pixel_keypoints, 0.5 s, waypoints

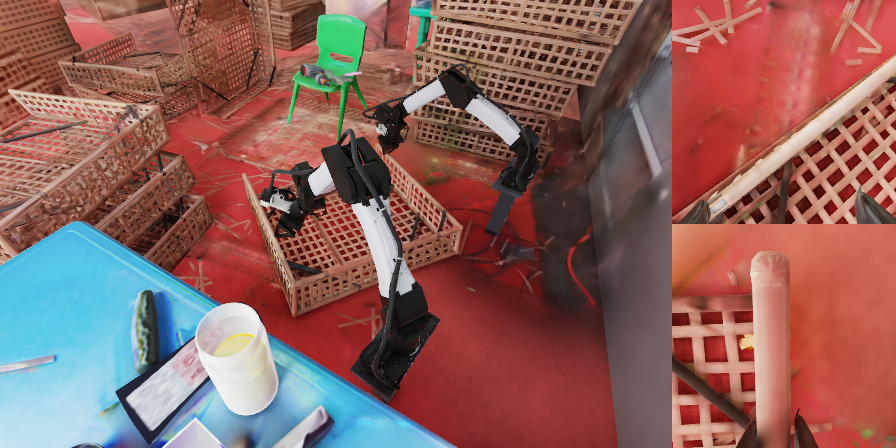R 225 -322 1582, -11 49 87, 92 -29 28, 17. L -169 5 1095, -61 44 66, 21 -71 67, 75. Camera 738, 0 -72 -69

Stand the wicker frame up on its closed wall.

R556364498548394499551392496 L453473542453480553428504563
